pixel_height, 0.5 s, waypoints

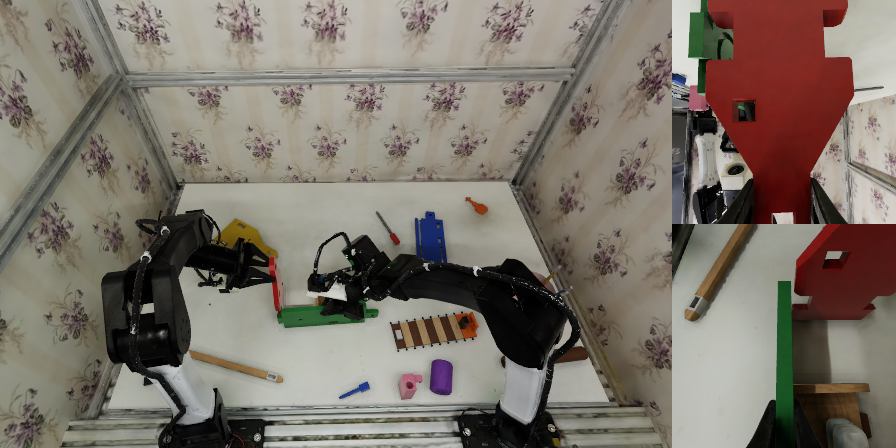R -24 799 404, -70 71 -6, -8 1 100, 11. L -152 717 457, 86 51 7, -8 1 100, 38. Camera 875, 0 77 64, 100 0 0

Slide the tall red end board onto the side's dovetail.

R328313064497500496489 L270276157499500500488
